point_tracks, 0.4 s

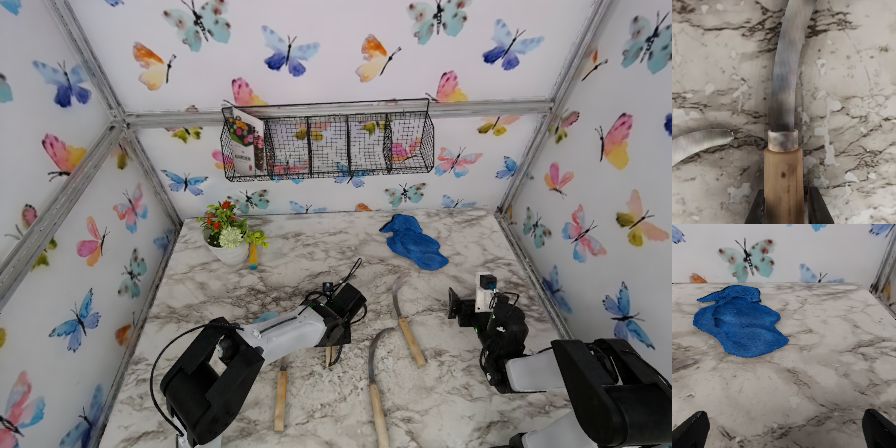R 349 176 844, -1 -51 86, 100 -3 -1, 93. L -16 282 849, 0 36 93, 100 -4 2, 22. Camera 831, -1 -68 -73
0: (488.3, 327.6, 0.740)
1: (447.7, 292.1, 0.844)
2: (491.1, 290.9, 0.843)
10: (328.9, 329.1, 0.736)
11: (337.8, 331.0, 0.849)
12: (321.7, 331.7, 0.848)

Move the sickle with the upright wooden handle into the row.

0: (488.0, 328.2, 0.739)
1: (448.3, 293.0, 0.844)
2: (490.1, 291.9, 0.842)
10: (328.8, 329.0, 0.737)
11: (337.7, 330.9, 0.849)
12: (321.5, 331.6, 0.848)
